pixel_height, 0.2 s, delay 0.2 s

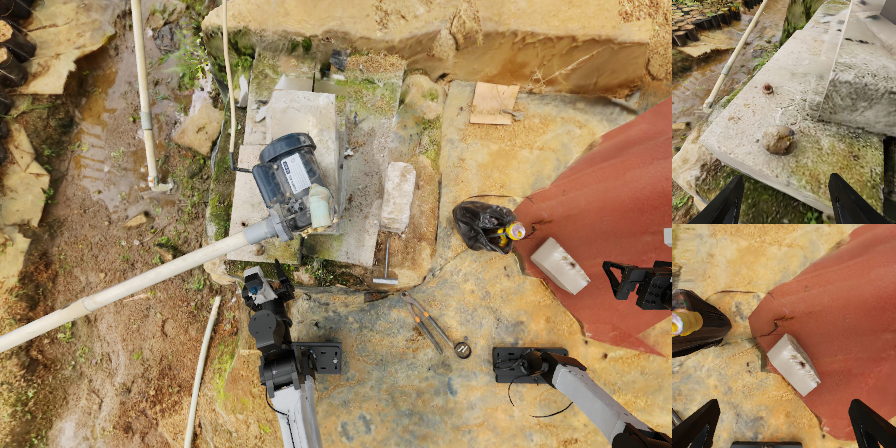R 558 643 -31, 0 89 45, 100 0 0, 95. L -190 819 -45, -29 46 84, 94 0 33, 64. Camera 945, -2 100 8, 100 2 0

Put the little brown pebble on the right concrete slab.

L258253131507499501499
